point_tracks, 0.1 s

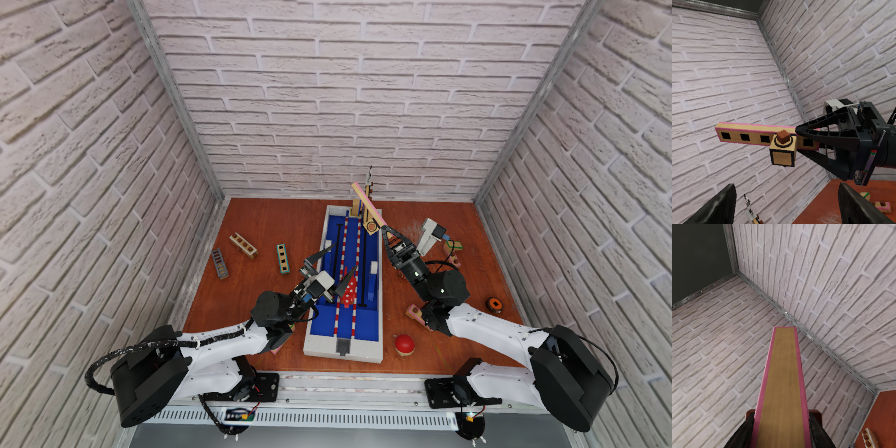R 121 13 662, -58 -82 6, 17 -4 99, 31. L 16 78 627, 71 -70 -2, 70 71 -6, 69. Camera 890, 1 -63 -78
0: (414.7, 269.9, 0.654)
1: (385.8, 230.0, 0.637)
2: (385.4, 228.8, 0.687)
10: (306.4, 293.9, 0.630)
11: (356.6, 271.6, 0.624)
12: (329.5, 244.0, 0.629)

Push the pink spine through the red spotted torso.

0: (421.4, 265.0, 0.646)
1: (394.0, 222.8, 0.644)
2: (393.9, 222.5, 0.664)
10: (312.0, 300.3, 0.626)
11: (358.5, 273.0, 0.658)
12: (329.8, 249.6, 0.671)
